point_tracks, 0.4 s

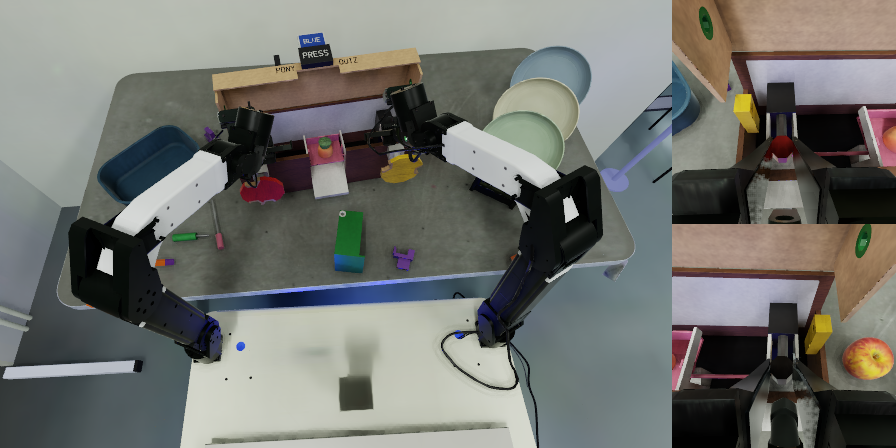R 135 -223 862, -13 -30 94, 98 -17 9, 18. L -182 -169 836, -12 -30 95, 98 -17 7, 18. Camera 819, -1 -47 -88
0: (410.5, 131.8, 0.749)
1: (386.0, 129.7, 0.860)
2: (401.6, 127.3, 0.864)
10: (250.1, 155.7, 0.722)
11: (263.6, 147.9, 0.837)
12: (247.0, 150.4, 0.835)

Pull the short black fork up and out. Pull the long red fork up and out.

0: (412.9, 124.3, 0.729)
1: (391.3, 123.0, 0.842)
2: (399.8, 121.6, 0.844)
10: (247.7, 149.3, 0.705)
11: (257.8, 143.0, 0.819)
12: (248.8, 144.3, 0.818)
